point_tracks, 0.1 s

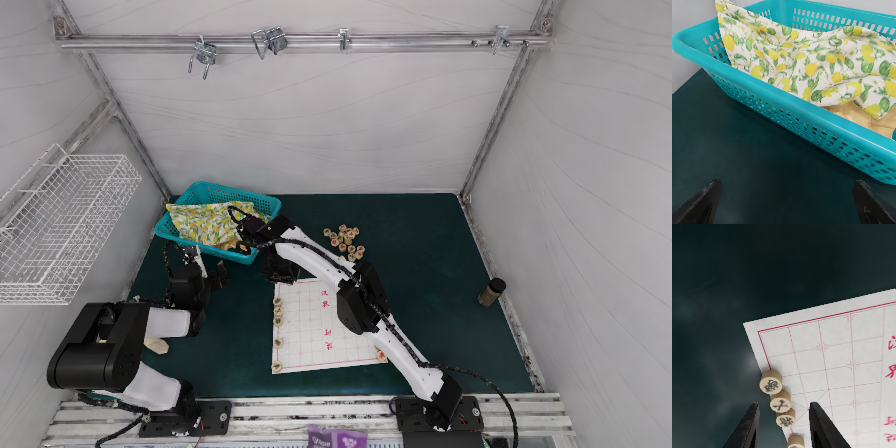R -152 165 895, -5 60 80, 99 15 -5, 35. L -391 130 926, -23 -40 89, 97 -20 16, 93. Camera 872, 0 -64 -77
0: (279.6, 260.5, 0.799)
1: (274.1, 279.8, 0.896)
2: (292.7, 282.9, 0.893)
10: (198.3, 291.6, 0.820)
11: (224.3, 263.5, 0.936)
12: (185.0, 272.0, 0.917)

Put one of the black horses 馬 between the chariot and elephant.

0: (291.8, 250.2, 0.795)
1: (284.9, 269.1, 0.895)
2: (303.0, 274.0, 0.890)
10: (198.3, 291.5, 0.820)
11: (224.3, 263.5, 0.935)
12: (185.0, 271.9, 0.917)
